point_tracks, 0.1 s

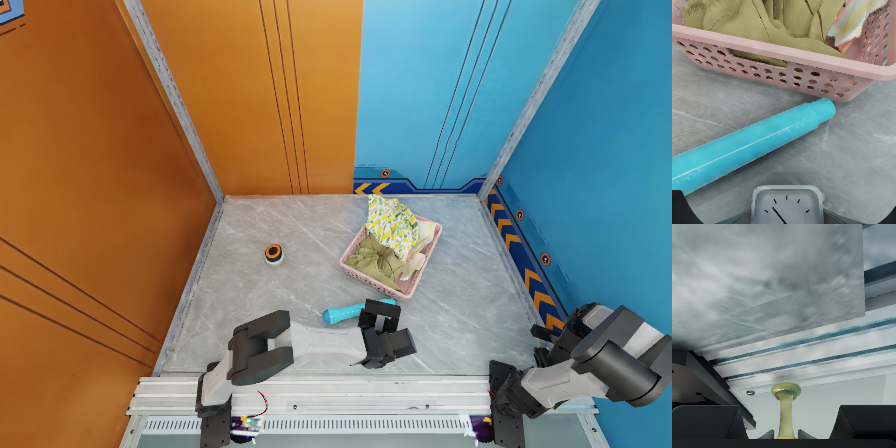R 542 451 698, -19 91 36, 93 29 -24, 18. L 116 329 845, 15 -15 98, 97 19 -12, 54. Camera 879, -1 -64 -77
0: (574.0, 367.9, 0.655)
1: (541.7, 399.0, 0.703)
2: (558.6, 405.7, 0.694)
10: (373.0, 355.5, 0.727)
11: (385.8, 334.3, 0.840)
12: (361.9, 328.7, 0.849)

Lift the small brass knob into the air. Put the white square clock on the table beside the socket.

0: (577.8, 364.2, 0.647)
1: (548.8, 397.4, 0.692)
2: (557.7, 401.0, 0.688)
10: (373.9, 351.7, 0.705)
11: (380.1, 329.1, 0.821)
12: (369.3, 326.6, 0.825)
